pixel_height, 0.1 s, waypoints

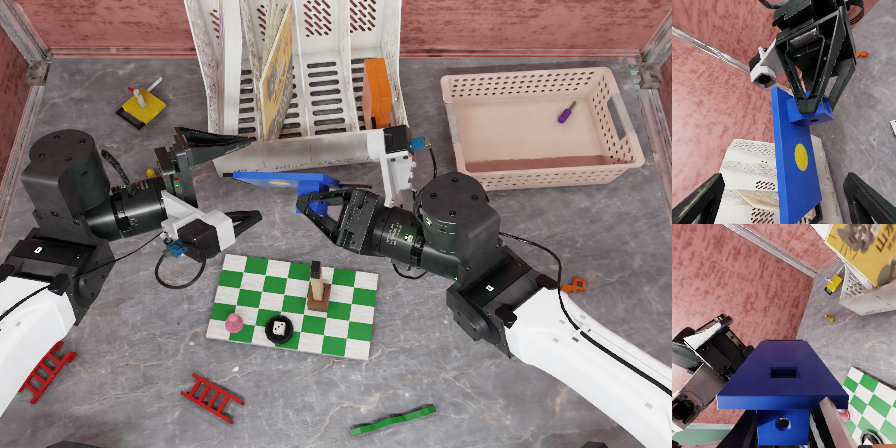R -30 591 296, -88 20 43, 36 88 31, 32. L -109 570 317, 91 17 37, 5 85 -53, 92. Camera 847, -1 91 42, 100 1 0

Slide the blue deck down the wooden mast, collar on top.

R310194275436523516468 L245180278500501500502
